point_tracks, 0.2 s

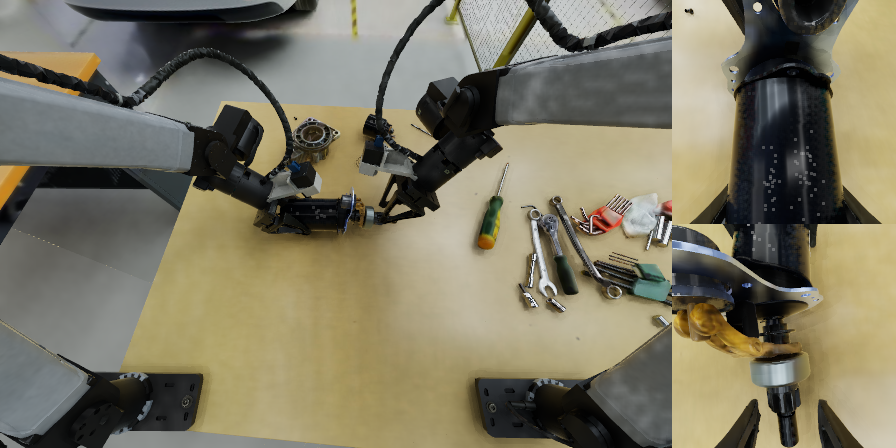R 95 -26 450, -57 55 61, 11 -68 72, 44. L -57 -14 469, 76 40 52, -11 85 -51, 63. Camera 450, -1 -41 -91
0: (438.0, 166.3, 0.377)
1: (386.5, 221.8, 0.427)
2: (385.0, 200.3, 0.473)
10: (250.6, 187.6, 0.408)
11: (303.6, 235.1, 0.448)
12: (310.9, 200.0, 0.490)

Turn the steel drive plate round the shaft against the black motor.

0: (438.9, 167.0, 0.371)
1: (386.1, 219.9, 0.433)
2: (384.9, 195.3, 0.473)
10: (248.3, 186.3, 0.407)
11: (301.9, 230.7, 0.455)
12: (307.2, 200.5, 0.491)
